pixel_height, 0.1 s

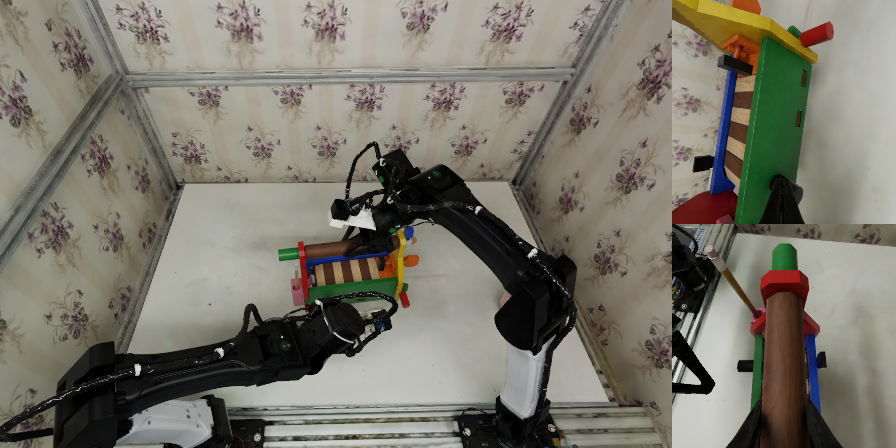R 26 626 460, -70 70 -10, -15 -1 99, 29. L 18 706 355, 34 59 74, 25 70 -67, 0. Camera 875, 0 77 64, 100 0 0

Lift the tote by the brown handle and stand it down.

R349249243499500498487
